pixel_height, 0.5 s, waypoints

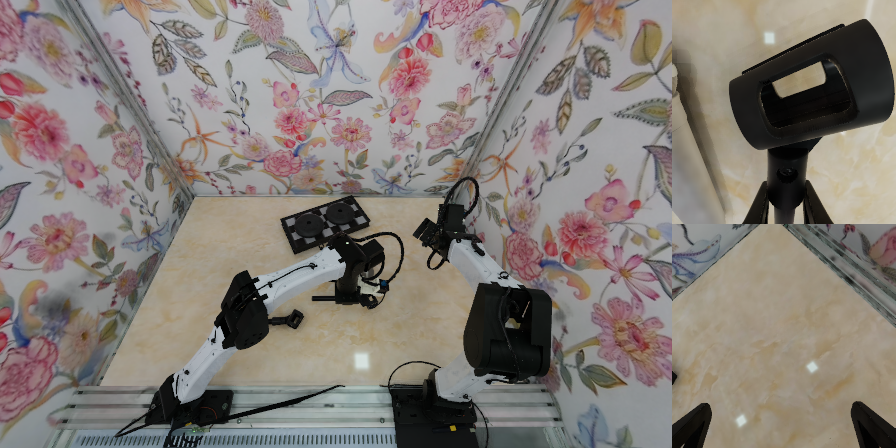R 323 671 490, 20 77 61, 78 25 -57, 94. L 33 733 321, 2 100 1, 0 1 -100, 24. Camera 796, 0 77 64, 100 0 0

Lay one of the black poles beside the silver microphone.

R436235140506499499501 L349299037498499502476
